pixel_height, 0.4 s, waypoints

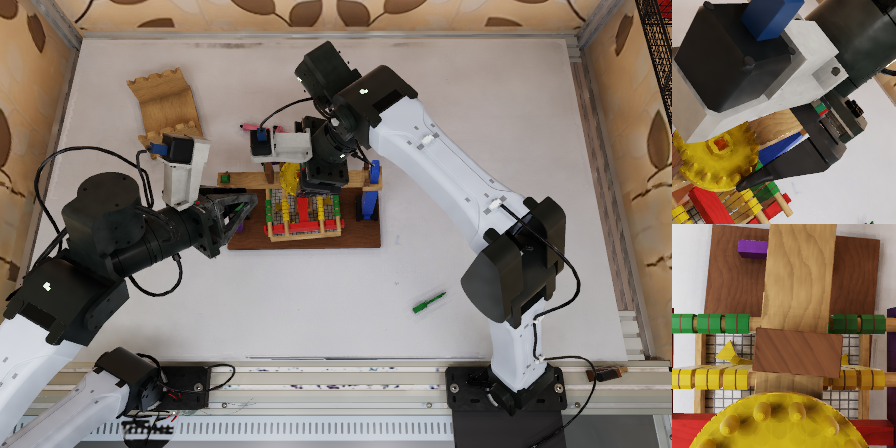R -57 675 320, -49 87 -4, -10 -1 99, 65. L -126 579 238, 72 40 56, 69 -50 -53, 23. Camera 856, 0 94 33, 100 0 0

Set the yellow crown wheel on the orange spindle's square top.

R302176176498500499465 L244198277500501500501
